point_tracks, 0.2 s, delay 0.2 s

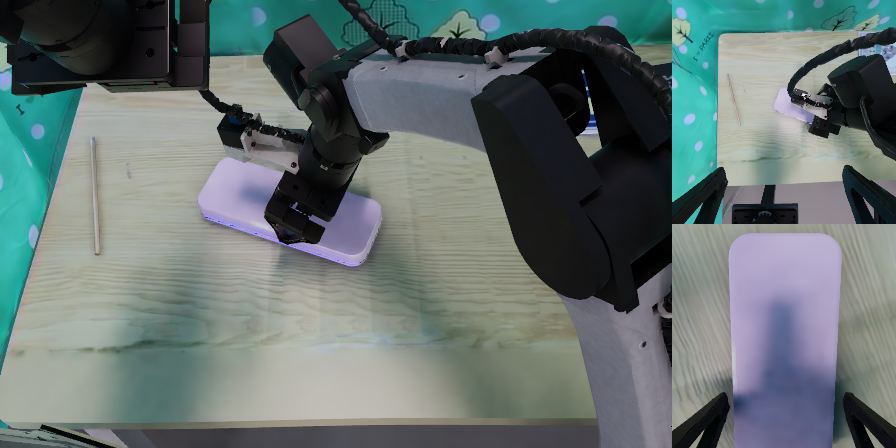R -37 -24 800, -28 41 87, 37 -79 49, 93. L -149 -115 534, 7 8 99, 100 -2 -7, 93. Camera 690, -4 -55 -84
0: (332.5, 150.2, 0.696)
1: (283.3, 243.1, 0.772)
2: (322.2, 165.8, 0.828)
10: (68.7, 11.8, 0.414)
11: (212.8, 69.3, 0.530)
12: (66.5, 74.4, 0.537)

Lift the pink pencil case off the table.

0: (336.0, 155.4, 0.699)
1: (287.4, 248.3, 0.775)
2: (326.7, 171.6, 0.831)
